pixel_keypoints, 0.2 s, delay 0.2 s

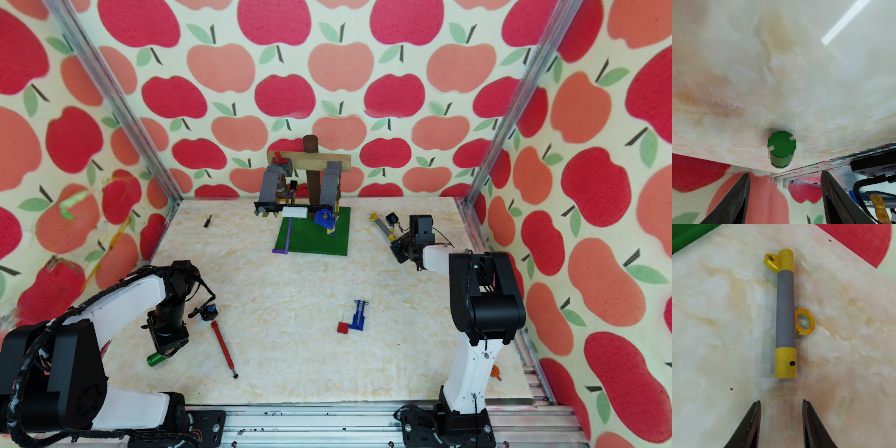R 210 66 936, -13 -4 99, 85 -52 9, 31. L -431 305 711, -38 76 52, 59 64 -50, 54. Camera 798, 0 -65 -76

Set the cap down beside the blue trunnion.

R576530500555527500566517499 L334641497332703489324670488
